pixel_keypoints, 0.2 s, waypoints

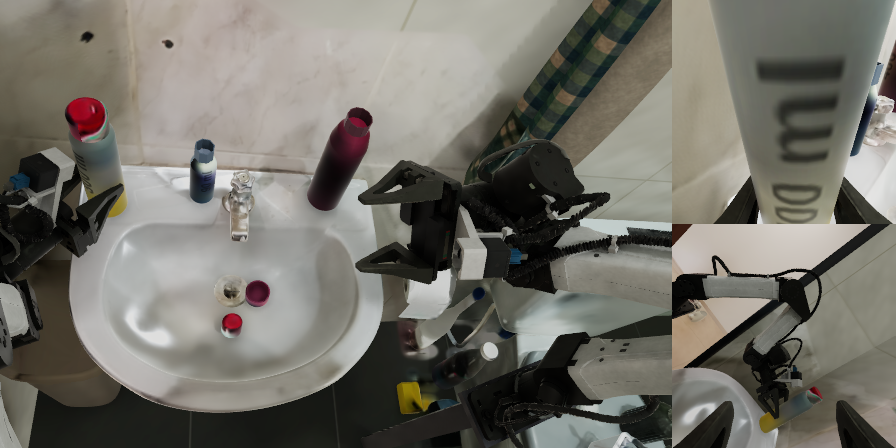R 35 9 528, -87 19 -44, 2 -90 -43, 73. L -312 -58 681, 53 -65 55, 81 59 -8, 49. Camera 701, 26 -46 -85

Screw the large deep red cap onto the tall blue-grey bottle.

R626482495533572496541446487 L189527501275447504259429500
